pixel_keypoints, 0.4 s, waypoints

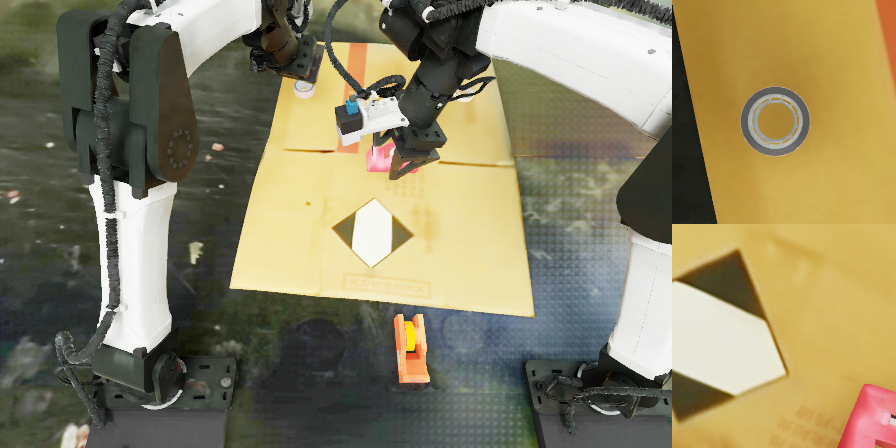R 80 -105 572, -32 53 78, -30 -84 45, 66. L -77 -289 696, 14 0 99, 95 27 -13, 77. Camera 596, 2 -46 -89

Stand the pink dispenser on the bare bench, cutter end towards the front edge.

R614246538583378542578302558 L441227500485282499435265500
